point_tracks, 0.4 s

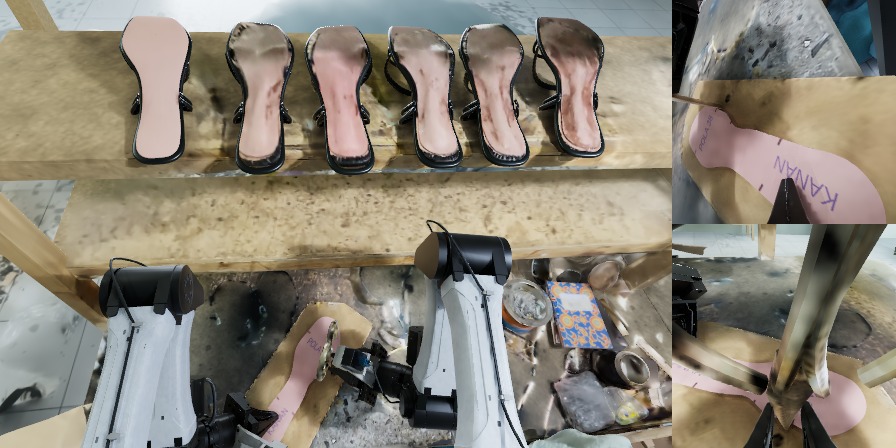R -4 269 719, -88 -7 47, 31 -83 46, 22. L -123 368 708, 68 11 72, -22 98 5, 0. Camera 815, 7 -57 -82
0: (393.3, 379.3, 0.663)
1: (330.8, 373.8, 0.709)
2: (337.4, 352.2, 0.728)
10: (213.8, 435.7, 0.621)
11: (270.6, 421.8, 0.709)
12: (272.7, 411.9, 0.708)

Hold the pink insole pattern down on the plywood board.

0: (387.2, 388.2, 0.654)
1: (325.0, 382.2, 0.700)
2: (327.8, 371.4, 0.711)
10: (211.9, 445.6, 0.622)
11: (264.7, 434.1, 0.714)
12: (267.2, 423.7, 0.715)
